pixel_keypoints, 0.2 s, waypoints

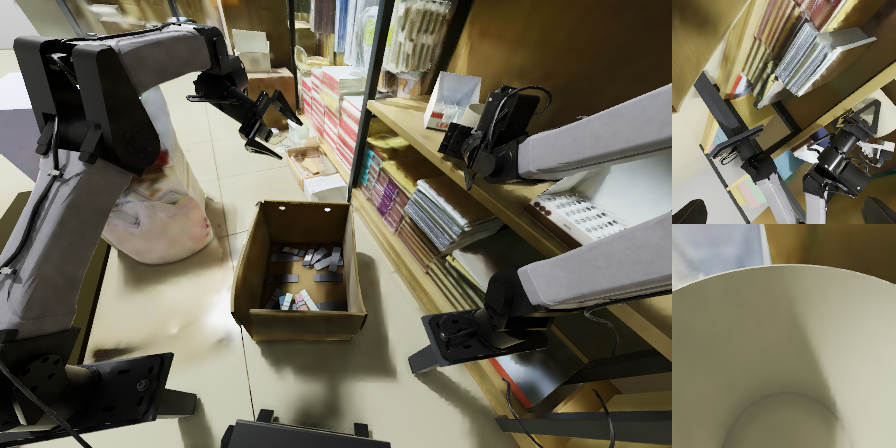R 333 -203 543, 36 -45 81, 91 37 -20, 91. L -113 -198 512, 82 47 32, 49 -87 5, 91. Camera 277, 8 -66 -75

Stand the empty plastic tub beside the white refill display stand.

R642393499610369500659390498 L402325501464342500440407501
